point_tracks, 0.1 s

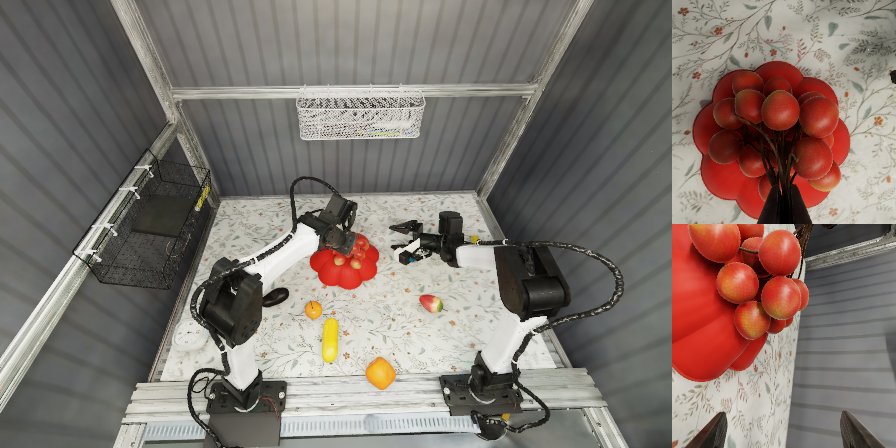R 192 45 922, -84 -11 53, -17 -87 -46, 72. L 27 56 871, 29 17 94, 87 36 -33, 5. Camera 860, -1 -65 -76
0: (431.0, 242.9, 0.859)
1: (395.0, 249.2, 0.943)
2: (392.9, 225.5, 0.901)
10: (333.2, 236.8, 0.758)
11: (348.0, 243.2, 0.867)
12: (341.0, 240.2, 0.875)

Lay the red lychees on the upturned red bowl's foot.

0: (431.0, 243.0, 0.859)
1: (395.0, 249.3, 0.943)
2: (392.8, 225.5, 0.900)
10: (332.9, 237.8, 0.758)
11: (346.6, 244.2, 0.868)
12: (341.0, 241.8, 0.874)
